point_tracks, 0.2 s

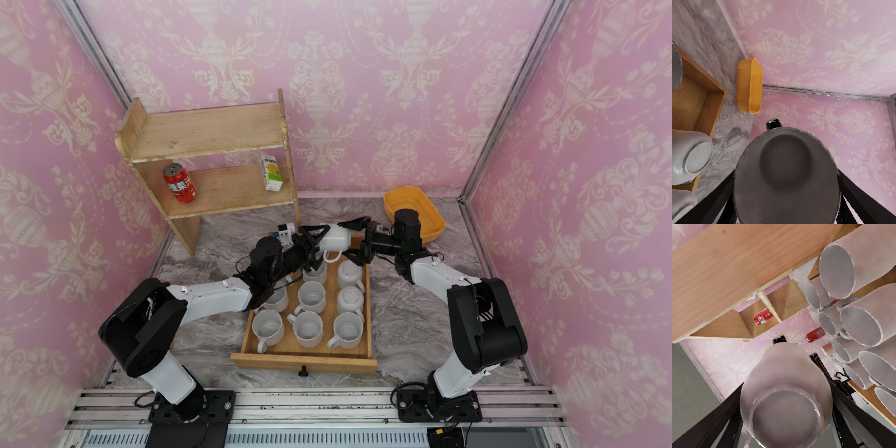R 17 38 824, -94 -12 32, 0 94 35, 76. L -28 40 822, 76 -45 47, 1 -71 -70, 77. Camera 890, -1 -63 -77
0: (385.7, 244.2, 0.786)
1: (342.5, 221.5, 0.807)
2: (342.1, 253.5, 0.841)
10: (289.2, 261.0, 0.766)
11: (325.5, 226.1, 0.788)
12: (325.8, 250.3, 0.856)

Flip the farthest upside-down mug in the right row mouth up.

0: (385.9, 244.1, 0.787)
1: (342.7, 223.7, 0.810)
2: (342.3, 251.3, 0.839)
10: (289.5, 260.8, 0.766)
11: (325.8, 228.0, 0.794)
12: (326.1, 248.4, 0.851)
